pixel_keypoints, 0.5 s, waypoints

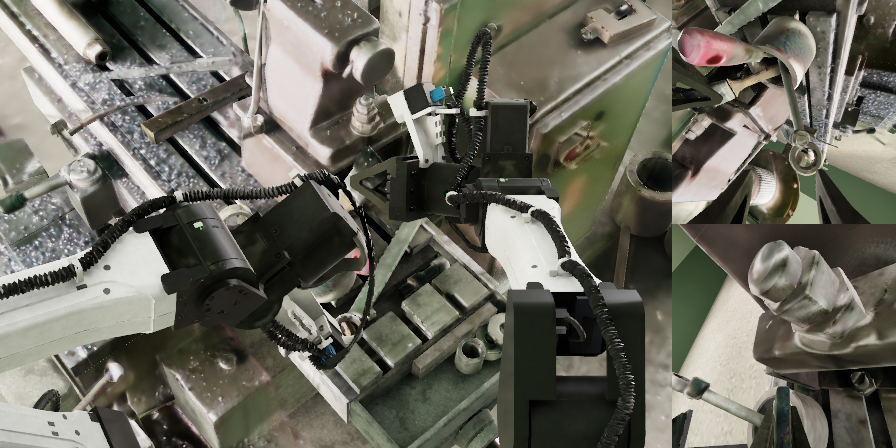R 31 -50 968, -82 -12 56, 58 -15 80, 10. L -68 23 847, 1 -17 99, -79 60 11, 46. Camera 891, 0 -58 -81

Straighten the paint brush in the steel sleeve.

R618451504520439504529436496 L421575500406565500461503500
